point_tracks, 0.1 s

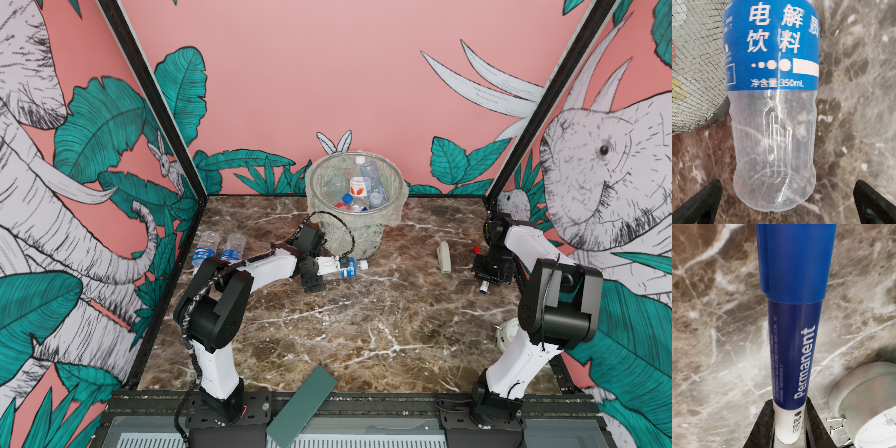R 442 179 894, 11 68 73, 87 29 -40, 18. L -52 153 950, 26 29 92, 14 93 -34, 88. Camera 884, 1 -64 -77
0: (496.3, 260.6, 0.807)
1: (478.3, 282.0, 0.902)
2: (492.0, 286.8, 0.887)
10: (306.3, 266.1, 0.840)
11: (321.6, 289.7, 0.932)
12: (317.5, 255.8, 0.968)

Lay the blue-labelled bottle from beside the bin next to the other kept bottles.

0: (489.1, 250.2, 0.836)
1: (475.9, 272.7, 0.928)
2: (482.9, 272.9, 0.925)
10: (310.2, 264.6, 0.866)
11: (326.1, 286.4, 0.960)
12: (321.2, 253.1, 0.993)
